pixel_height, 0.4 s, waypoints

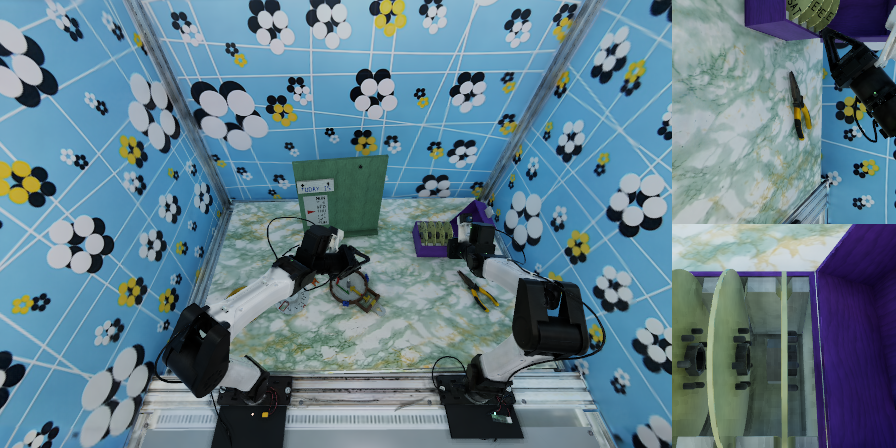R 405 791 563, 2 65 76, 100 1 -3, 19. L 63 685 421, 82 48 31, 51 -86 0, 44. Camera 893, -1 77 64, 100 2 0

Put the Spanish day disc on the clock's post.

R452240093501500499501 L361263207500500500501
